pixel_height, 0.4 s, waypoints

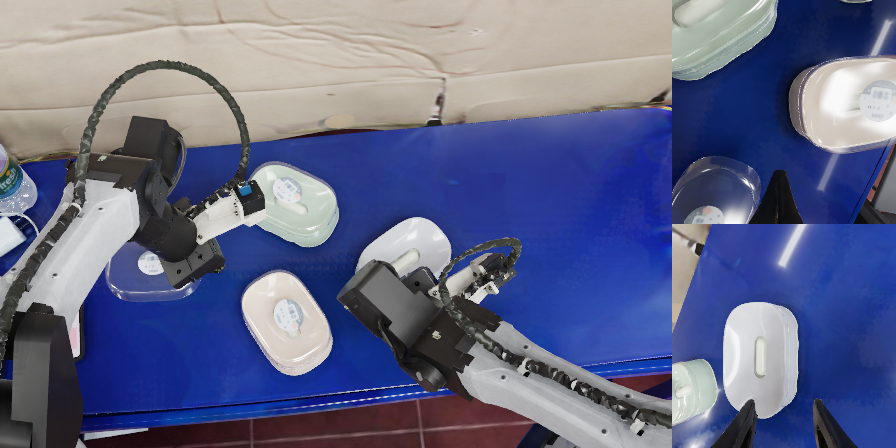R 112 849 273, 13 80 58, 57 42 -71, 42. L -155 851 313, 36 93 -2, 46 -19 -87, 0. Camera 932, 0 92 40, 100 0 0

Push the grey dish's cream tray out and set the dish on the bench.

R424288072503504499501
